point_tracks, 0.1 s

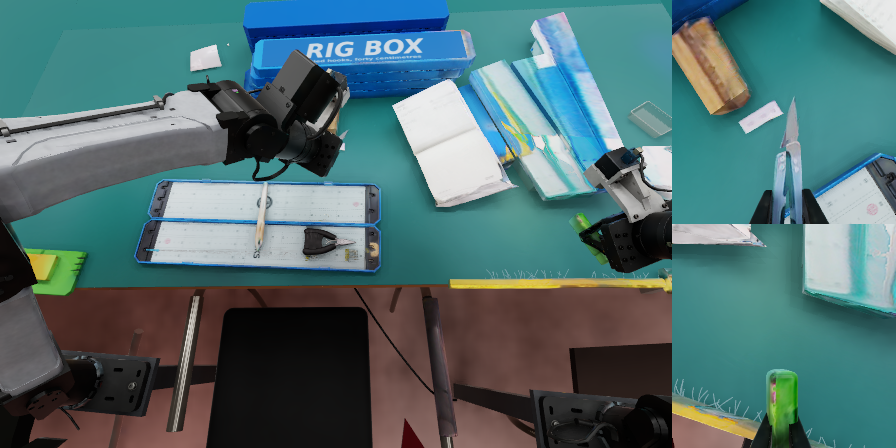R 387 17 495, -8 3 100, 94 -33 9, 11. L -19 -132 589, 33 -10 94, 83 49 -24, 20. Camera 568, -5 -40 -92
0: (681.1, 235.3, 0.375)
1: (582.5, 238.7, 0.494)
2: (600.0, 232.0, 0.496)
10: (295.9, 141.5, 0.477)
11: (334.7, 155.8, 0.585)
12: (316.5, 146.1, 0.594)

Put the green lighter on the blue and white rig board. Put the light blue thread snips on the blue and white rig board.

0: (648.5, 220.0, 0.378)
1: (557.9, 225.5, 0.496)
2: (568.5, 220.0, 0.498)
10: (269.5, 143.3, 0.483)
11: (314.4, 158.6, 0.588)
12: (306.0, 151.8, 0.595)
